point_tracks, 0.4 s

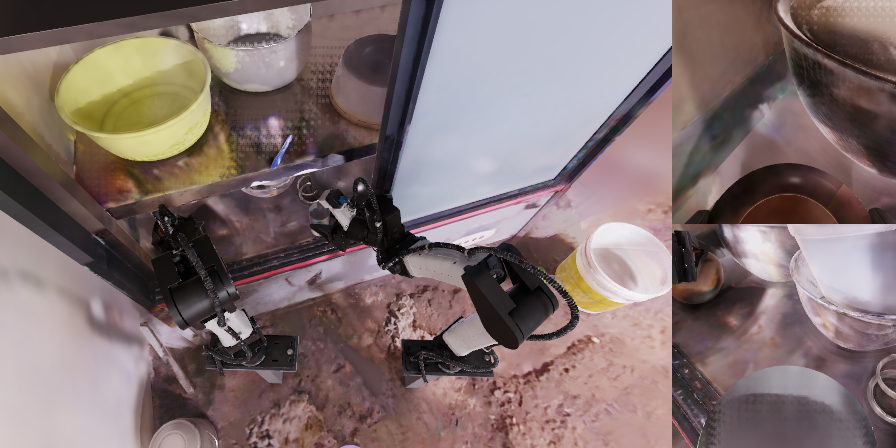R -39 -12 881, -84 -24 48, 47 -77 44, 48. L -421 5 925, -71 -45 54, 68 -63 37, 69. Camera 909, 2 -49 -87
0: (364.0, 231.4, 0.823)
1: (312.9, 229.9, 0.865)
2: (326.7, 208.3, 0.896)
10: (192.4, 249.1, 0.860)
11: (183.4, 214.8, 0.941)
12: (153.4, 237.3, 0.908)

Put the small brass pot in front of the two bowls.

0: (364.0, 231.4, 0.823)
1: (314.0, 228.1, 0.868)
2: (325.6, 210.0, 0.893)
10: (190.6, 247.7, 0.855)
11: (178.7, 214.4, 0.932)
12: (152.2, 234.8, 0.903)
